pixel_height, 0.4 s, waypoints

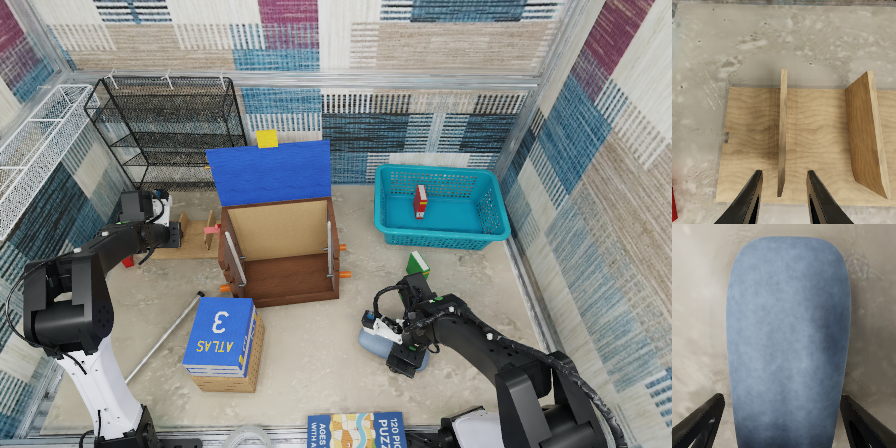R 149 854 319, -18 98 8, 42 0 91, 87. L -437 808 619, -2 79 62, 100 0 2, 33. Camera 876, 0 78 63, 100 0 0

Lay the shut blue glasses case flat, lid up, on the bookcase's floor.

R399349020501502500439 L173235067500500500501
